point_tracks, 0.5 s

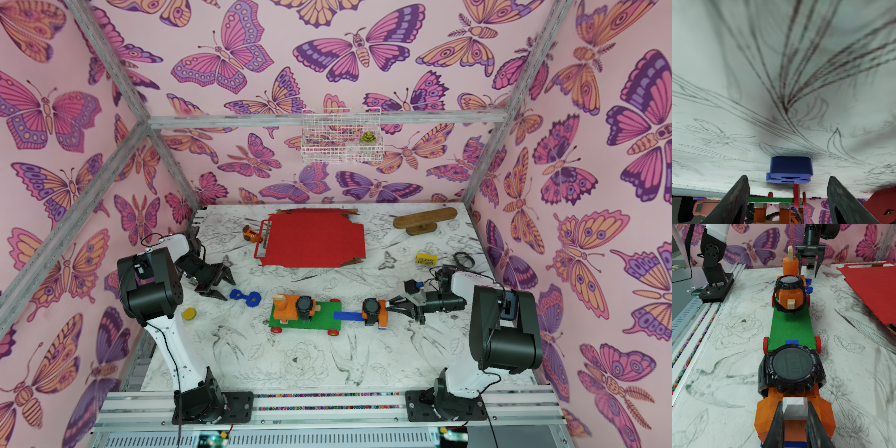R 154 233 818, -95 17 28, 5 -77 64, 15. L -360 224 957, 49 65 58, 26 -74 61, 56. Camera 906, -1 -63 -77
0: (433.8, 301.7, 0.784)
1: (390.5, 311.7, 0.807)
2: (389.6, 300.0, 0.829)
10: (200.8, 271.0, 0.887)
11: (233.7, 281.1, 0.980)
12: (222.5, 301.4, 0.934)

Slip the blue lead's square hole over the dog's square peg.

0: (433.8, 301.7, 0.784)
1: (390.5, 311.5, 0.807)
2: (389.6, 300.1, 0.829)
10: (204.3, 272.5, 0.895)
11: (236.1, 282.7, 0.990)
12: (224.8, 302.8, 0.943)
